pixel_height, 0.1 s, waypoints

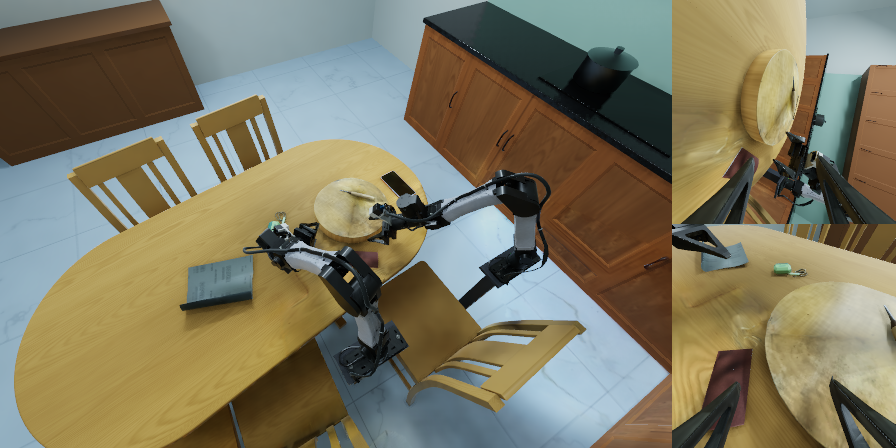R 137 932 590, -83 55 11, 13 0 99, 91. L -70 859 527, 45 41 79, 18 -91 37, 62. Camera 1007, 0 84 55, 100 0 0

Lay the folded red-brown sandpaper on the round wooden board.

R372236091501496500501 L315233148500500500499
